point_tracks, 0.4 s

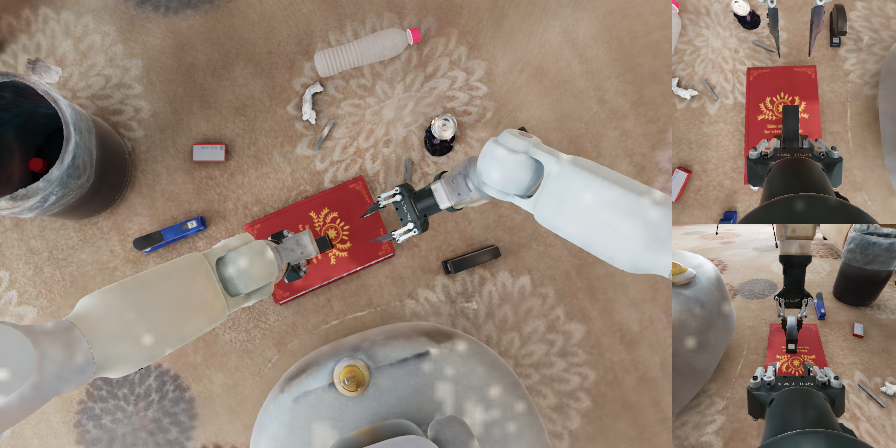R 62 7 956, -66 32 68, -39 -92 6, 46. L -63 55 1012, 24 -3 97, 38 92 -7, 30. Camera 1120, 1 -7 -100
0: (419.3, 205.3, 0.875)
1: (376.5, 244.1, 0.954)
2: (362.6, 211.6, 0.958)
10: (283.4, 257.3, 0.895)
11: (308.6, 263.7, 1.010)
12: (299.1, 240.1, 1.014)

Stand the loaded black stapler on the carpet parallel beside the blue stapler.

0: (474.1, 201.4, 0.891)
1: (424.2, 228.3, 0.981)
2: (420.0, 194.4, 0.986)
10: (208.5, 266.2, 0.892)
11: (239.1, 265.3, 1.008)
12: (235.8, 255.7, 1.010)
